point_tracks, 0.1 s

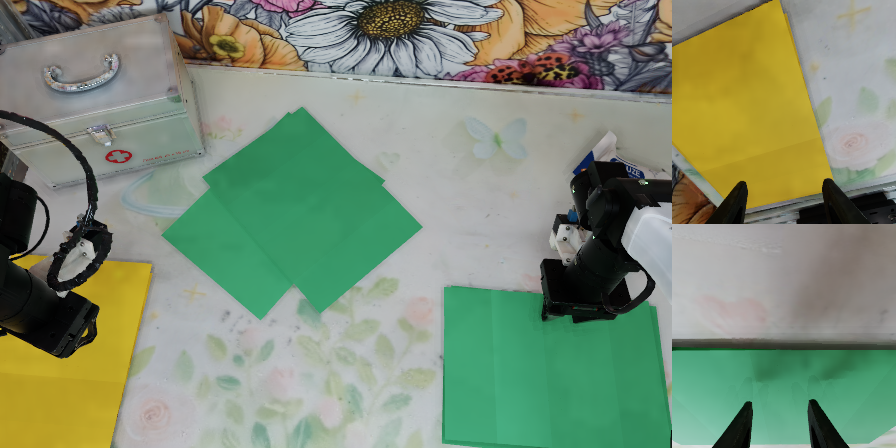R 315 126 750, -2 60 80, 100 7 -3, 39. L -326 124 657, 0 40 91, 91 37 -16, 55. Camera 772, 0 -40 -92
0: (596.7, 268.9, 0.654)
1: (540.4, 313.2, 0.750)
2: (583.3, 316.3, 0.749)
10: (15.4, 298.6, 0.547)
11: (94.9, 338.5, 0.651)
12: (43.5, 313.6, 0.663)

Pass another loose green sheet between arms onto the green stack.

0: (598.3, 268.0, 0.651)
1: (541.4, 312.5, 0.748)
2: (584.7, 315.8, 0.746)
10: (17.3, 297.7, 0.548)
11: (96.7, 337.7, 0.652)
12: (44.9, 312.5, 0.664)
